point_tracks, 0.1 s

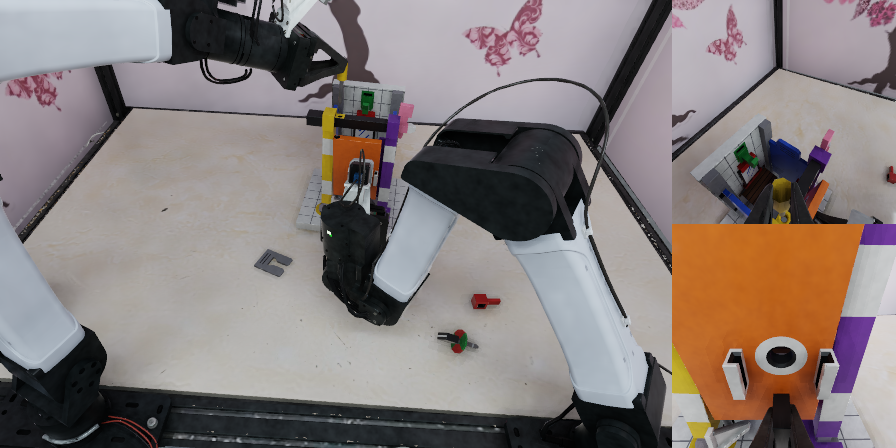R 42 -46 720, 17 -65 74, 98 13 -11, 10. L 0 -224 596, 83 -1 55, 43 63 -64, 14. Camera 543, 3 -72 -69
0: (350.3, 245.3, 0.631)
1: (351.9, 195.3, 0.722)
2: (369.5, 197.5, 0.718)
10: (254.9, 44.0, 0.530)
11: (341.2, 67.7, 0.585)
12: (330.6, 58.1, 0.607)

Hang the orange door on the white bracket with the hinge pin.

0: (351.6, 244.9, 0.635)
1: (355.6, 201.1, 0.732)
2: (367.2, 202.5, 0.730)
10: (254.8, 43.9, 0.530)
11: (339.0, 65.6, 0.590)
12: (332.7, 59.9, 0.603)
